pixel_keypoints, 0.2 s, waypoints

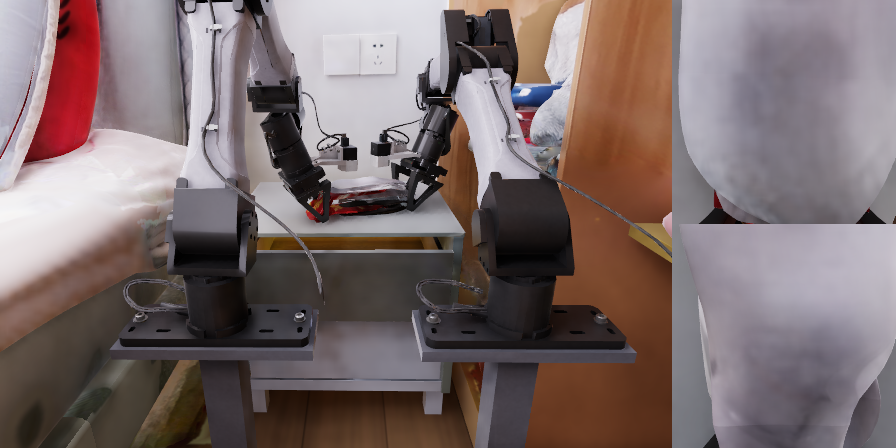R 139 -48 903, -38 91 17, -35 -32 88, 55. L -34 -25 850, 37 81 44, 35 32 -88, 55. Camera 285, -2 -94 -35

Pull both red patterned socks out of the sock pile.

R592382502576473508561460498 L447388477475478497469471456
